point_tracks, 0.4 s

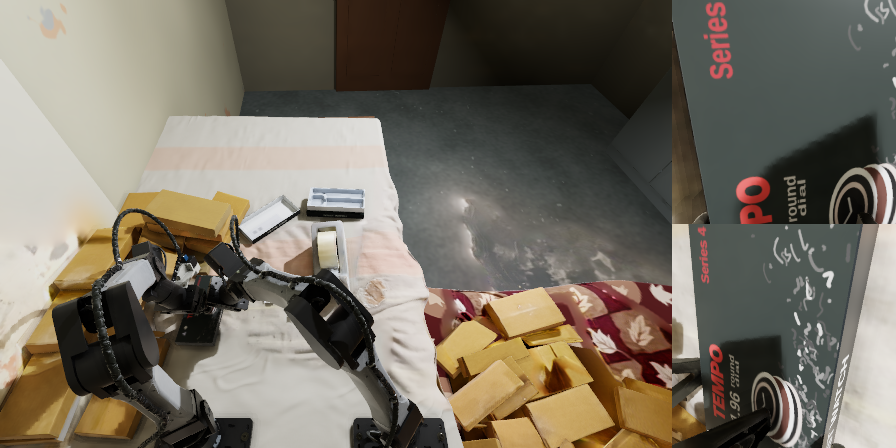R -308 206 860, -59 44 68, 81 32 49, 39. L -373 221 873, 19 49 85, 98 -6 -18, 63. Camera 849, 1 -63 -78
0: (235.3, 289.0, 0.778)
1: (206.6, 300.8, 0.845)
2: (228.8, 305.4, 0.874)
10: (167.0, 293.4, 0.771)
11: (209.6, 307.2, 0.865)
12: (181.1, 307.7, 0.880)

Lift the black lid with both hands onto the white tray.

0: (239.3, 290.5, 0.783)
1: (212.5, 302.9, 0.854)
2: (235.1, 307.6, 0.880)
10: (164.1, 291.3, 0.771)
11: (203.5, 303.6, 0.874)
12: (172.9, 303.5, 0.880)
